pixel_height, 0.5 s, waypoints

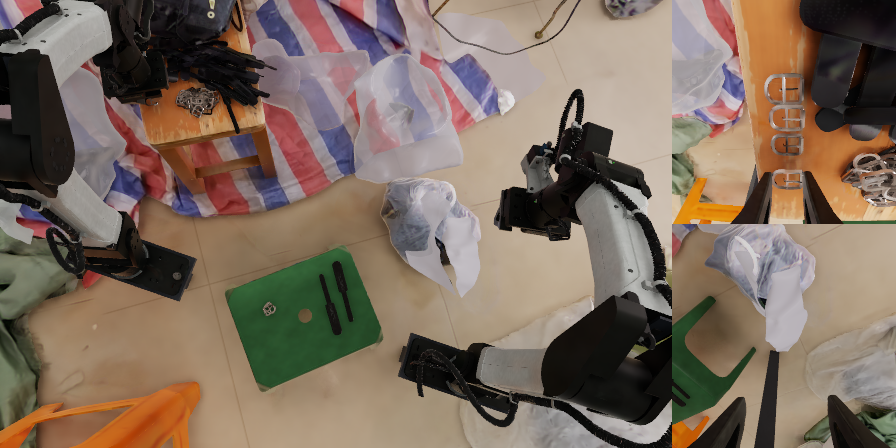R 387 777 167, 0 100 -1, 99 0 -14, 58. L -272 821 399, 0 100 2, 97 0 23, 22. Camera 1239, 9 98 20, 100 -9 0

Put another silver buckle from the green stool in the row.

R515222462500500500501 L151101407496499500478
